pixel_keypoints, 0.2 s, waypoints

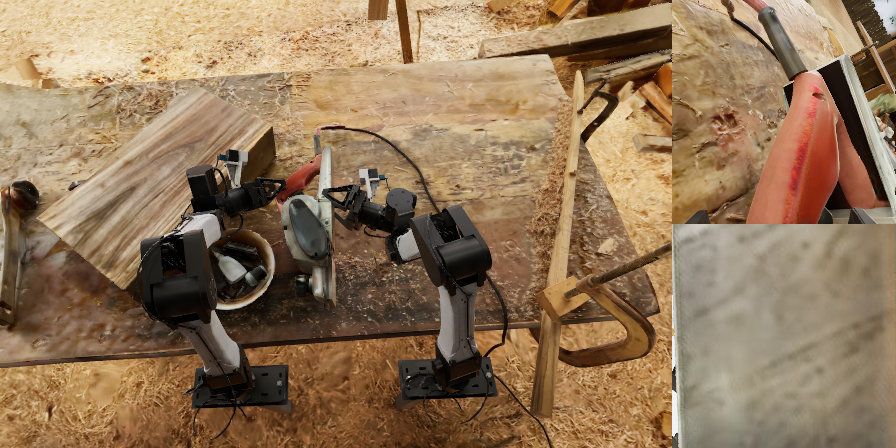R -17 -57 997, -92 -32 23, 9 41 91, 80. L -148 -93 1002, 78 -37 50, 52 -5 -85, 66. Camera 971, -1 -46 -89

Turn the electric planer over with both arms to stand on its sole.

R539488500492457520494474482 L397469502449441498434448505
